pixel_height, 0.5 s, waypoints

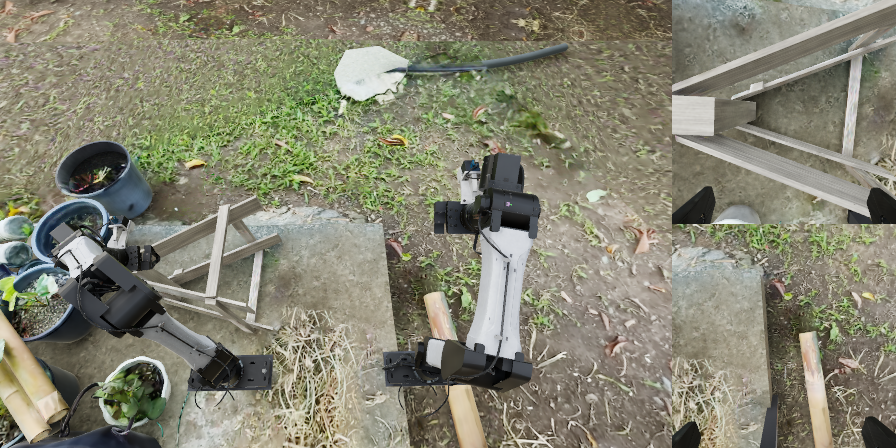R 272 676 383, 1 90 44, 100 0 -1, 95. L -556 911 386, 8 93 37, 99 -11 6, 95. Camera 1483, 0 88 48, 100 0 0

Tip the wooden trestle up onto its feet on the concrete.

L121266477504505500500
